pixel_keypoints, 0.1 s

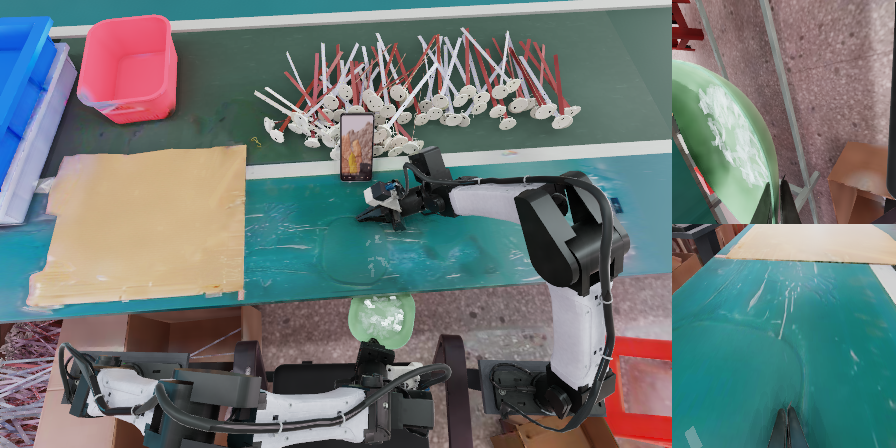R 61 -14 779, -91 29 31, -17 -92 37, 0. L 81 262 732, 13 -26 96, -20 94 28, 4. Camera 730, 0 -37 -93

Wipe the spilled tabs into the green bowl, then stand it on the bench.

R575475509527506506525494507 L535729502535676500537666502
